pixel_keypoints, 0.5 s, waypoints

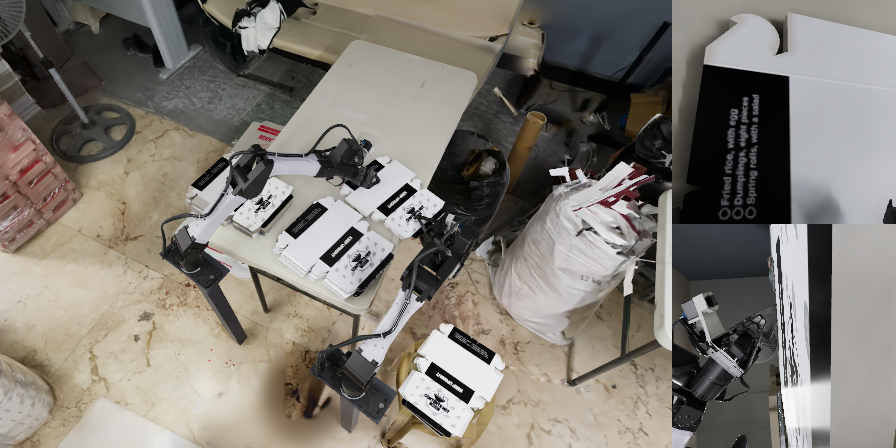R 275 -6 1399, -58 -62 52, 4 62 78, 41. L 112 -171 1494, 65 7 76, 66 43 -61, 92. Camera 1178, -1 -55 -83

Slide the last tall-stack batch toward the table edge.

R608531499583490501581504496 L508417501542435496521418499
